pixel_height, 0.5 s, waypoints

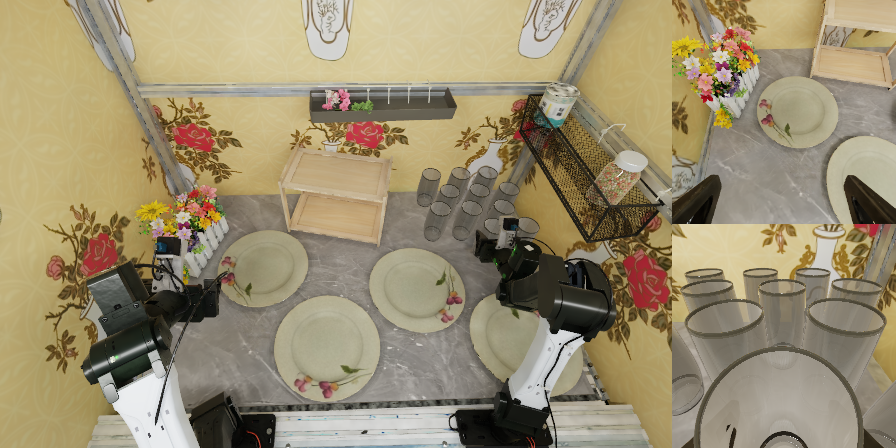R 448 795 617, -2 20 98, 100 1 2, 65. L -281 567 323, 2 61 79, 100 -1 -2, 89. Camera 887, -1 77 64, 100 1 0

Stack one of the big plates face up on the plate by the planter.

R497248102500500499518 L194284320500500500501
